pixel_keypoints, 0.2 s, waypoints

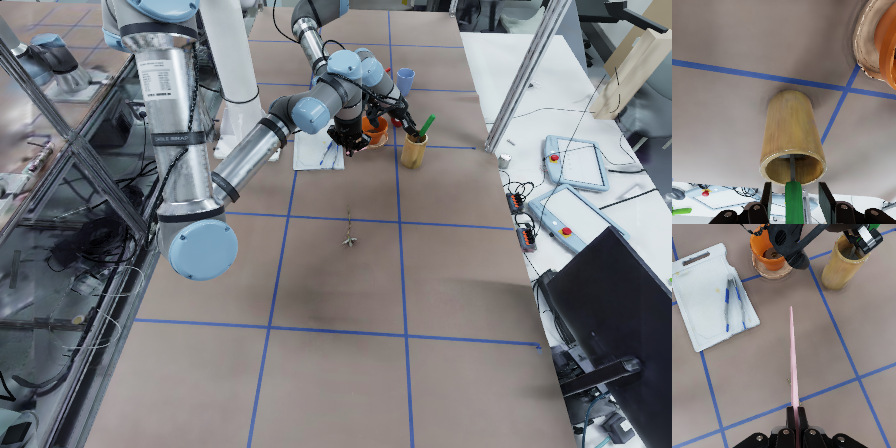R 42 -219 1046, 7 43 90, 91 34 -24, 7. L 285 -344 1265, 61 40 68, -11 -81 57, 51. Camera 1006, 0 -57 -82

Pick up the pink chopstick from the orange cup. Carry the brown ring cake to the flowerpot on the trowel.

R512351500511391499517393501 L562328499576351497580367502
